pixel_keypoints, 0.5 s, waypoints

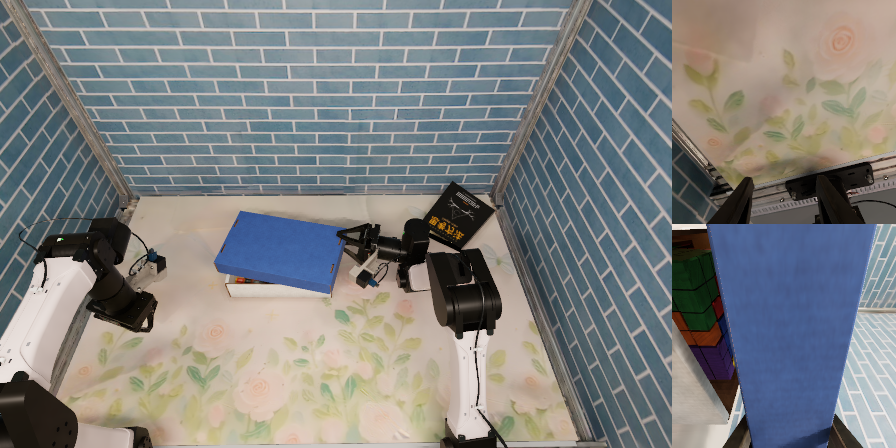R 15 40 968, -97 -18 15, 0 -62 -78, 42. L -394 196 779, -2 64 77, 95 26 -20, 46. Camera 895, 0 -64 -77

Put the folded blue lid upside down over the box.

R554541520507535513508516523 L278602499318656498289639499
